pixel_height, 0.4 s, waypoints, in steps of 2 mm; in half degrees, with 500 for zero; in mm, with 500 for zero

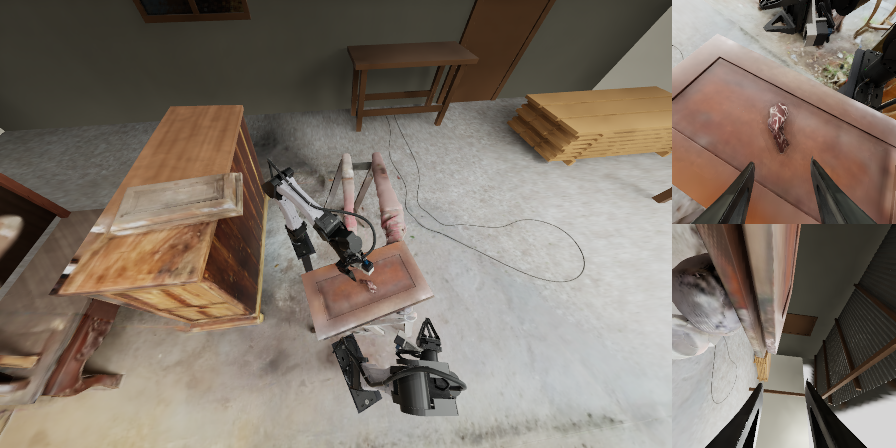R 332 829 114, 18 3 98, -11 -99 5, 41. L 88 777 288, 48 76 -43, -66 -1 -75, 55. Camera 1667, 0 83 56, 100 0 0

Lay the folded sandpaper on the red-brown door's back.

R427324419500500500501 L360272454497500497501
